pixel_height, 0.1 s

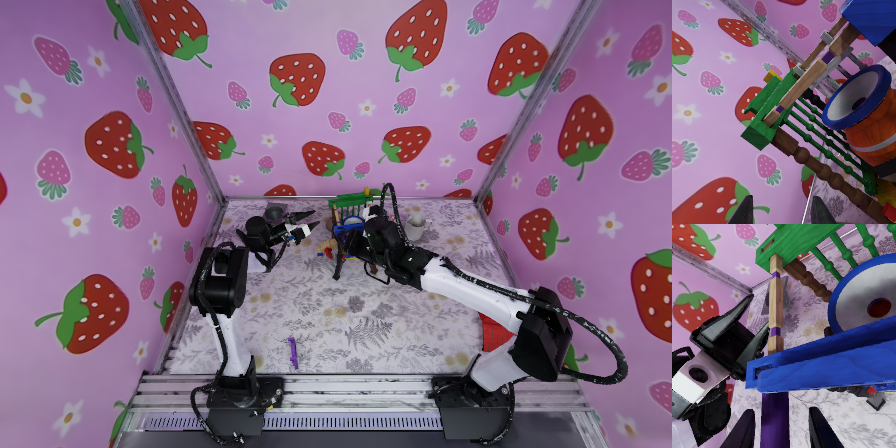R 21 626 467, -58 46 67, 70 70 12, 32. L -77 662 576, 89 -10 44, 34 79 -50, 34. Camera 882, -1 77 64, 100 1 0

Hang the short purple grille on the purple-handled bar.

R347241261500499500501 L314218220500500500501
